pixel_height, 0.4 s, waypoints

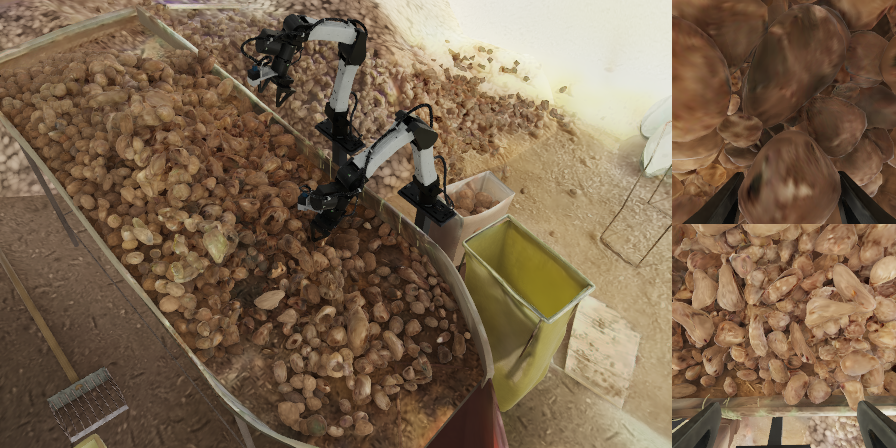R -214 1204 1510, -37 87 -31, -64 0 77, 94. L -46 1415 1101, -41 91 -9, 42 28 86, 66. Camera 1516, 0 78 63, 100 0 0

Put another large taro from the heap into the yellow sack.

R270097312 L328223163500495499459
